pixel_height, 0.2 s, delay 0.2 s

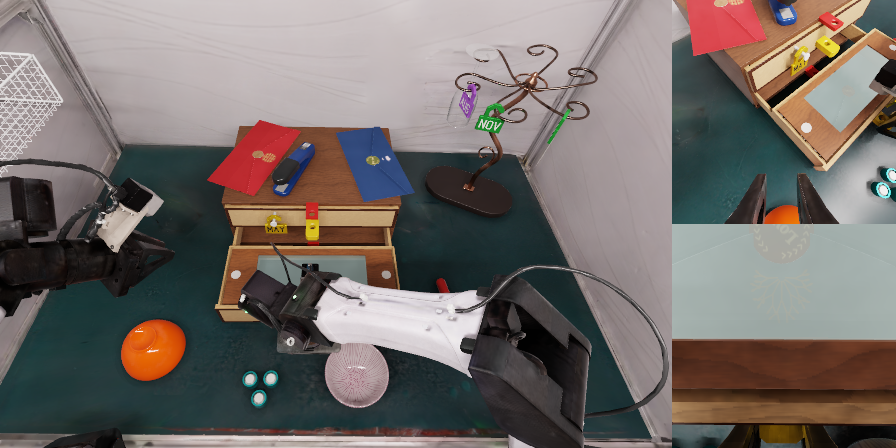R -26 651 237, -1 96 26, 100 0 2, 26. L -261 483 309, 49 66 56, 76 -1 -65, 21. Camera 688, 3 79 61, 100 -3 0

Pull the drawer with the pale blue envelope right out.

R311338034496500500520 L167247207496485479520
